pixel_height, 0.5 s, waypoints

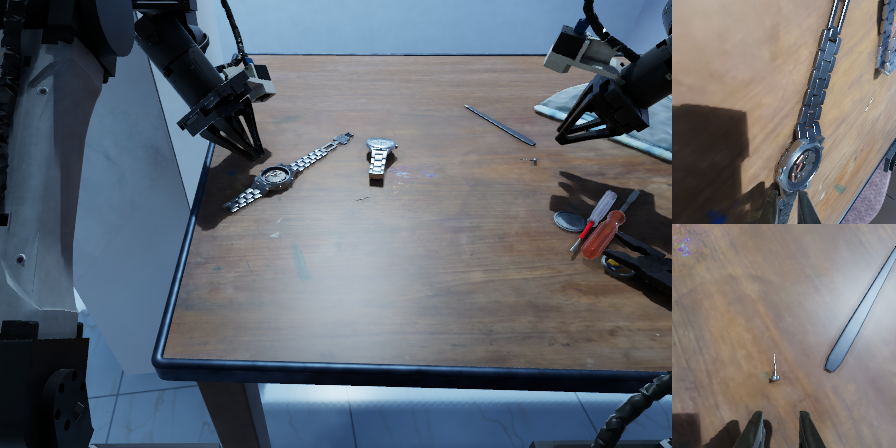R 317 323 540, -53 82 24, 42 1 91, 23. L -110 343 520, 59 76 -27, 70 -65 -31, 13. Camera 377, 1 67 74, 100 -1 0

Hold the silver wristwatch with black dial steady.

R555139043507491515501 L252151034500500501500
